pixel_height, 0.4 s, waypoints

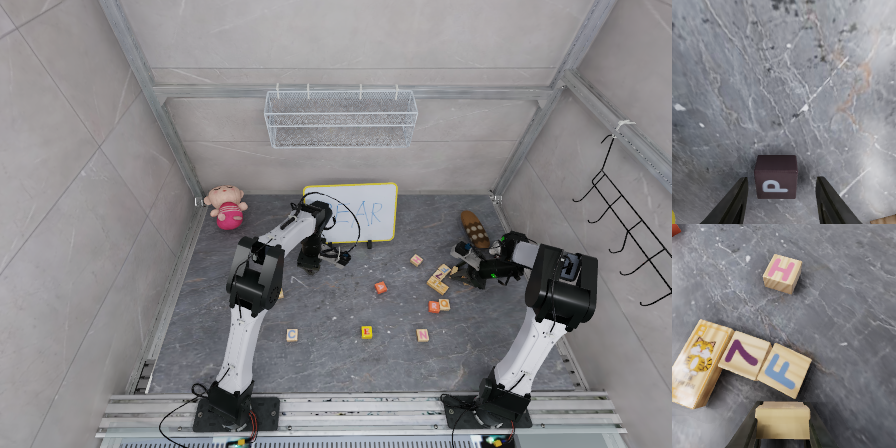R 387 868 509, -64 71 29, 43 2 90, 29. L -67 860 530, -1 100 0, -23 -1 -97, 51. Camera 884, 1 77 63, 100 -1 0

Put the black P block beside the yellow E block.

R455273016500500500471 L314268002500500500501
